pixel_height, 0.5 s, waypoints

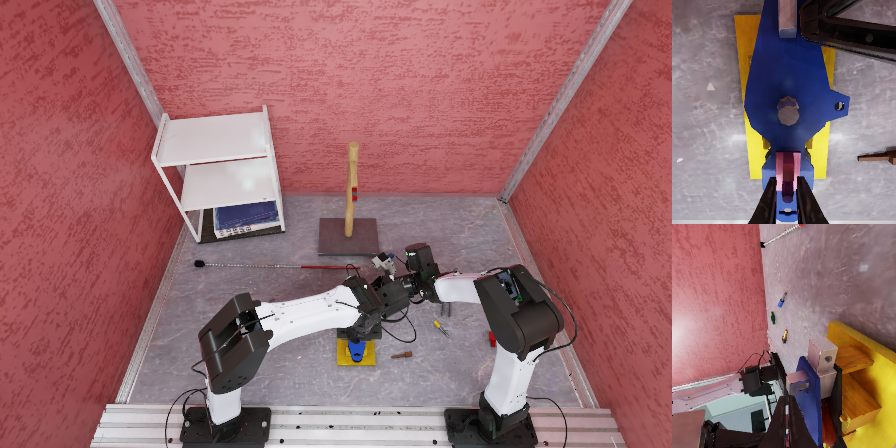R 80 812 412, -95 31 -8, 31 95 0, 2. L 57 807 310, -1 98 18, 100 1 -1, 14. Camera 901, 1 77 63, 100 -1 0

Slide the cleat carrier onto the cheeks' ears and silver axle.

R393289104519523479515 L362327126509523500499
